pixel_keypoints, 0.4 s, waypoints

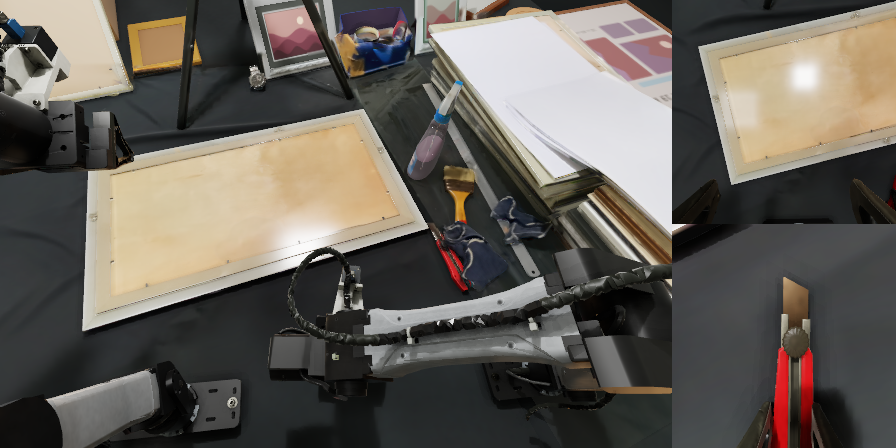R 16 186 592, 0 6 100, 100 8 -1, 28. L -310 -83 401, -6 4 100, 100 -7 6, 93. Camera 624, 4 -49 -87

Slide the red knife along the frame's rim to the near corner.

R513678458505645467516648467
